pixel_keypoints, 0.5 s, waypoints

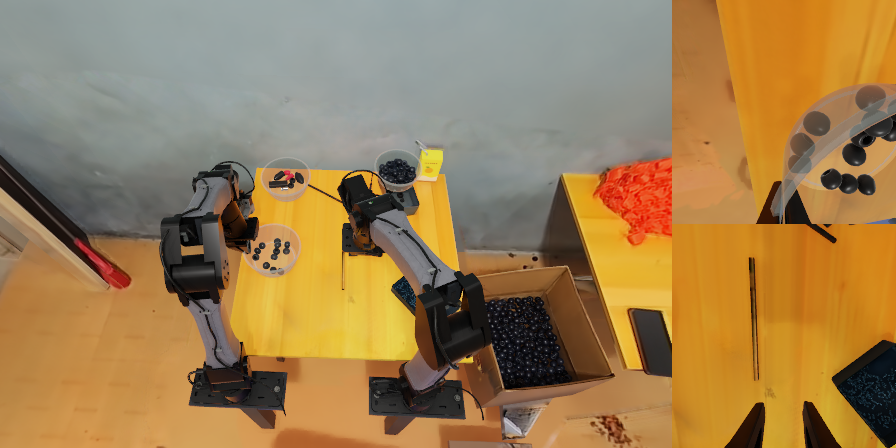R 66 56 982, 1 29 96, 100 1 -1, 29. L -229 65 1068, 15 61 78, 99 -6 -14, 3. Camera 1000, 0 -54 -84

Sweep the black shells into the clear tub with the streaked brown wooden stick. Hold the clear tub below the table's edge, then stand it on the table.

R531515500516535500539535500 L401501512420539515414539514
